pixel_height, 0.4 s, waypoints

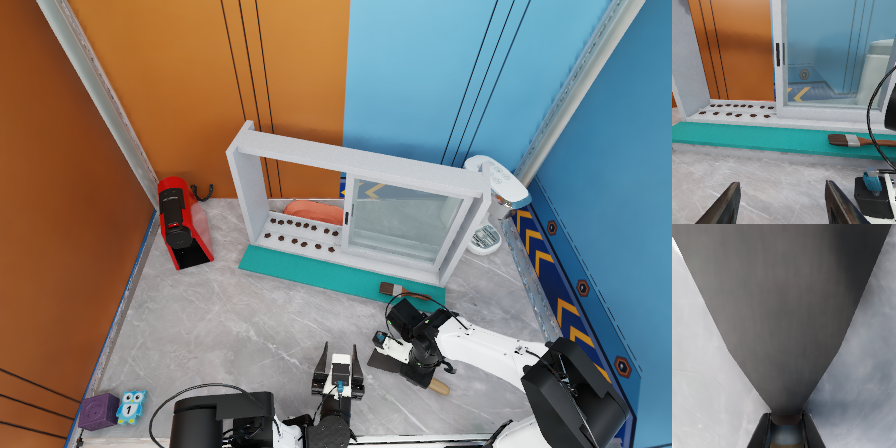R 219 885 248, 4 100 -3, 51 0 86, 20. L 33 749 255, 9 0 100, 100 2 -9, 54. Camera 901, 3 78 62, 100 -3 0

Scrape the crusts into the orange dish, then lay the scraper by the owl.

R411354073504514503480 L340349153500500500499
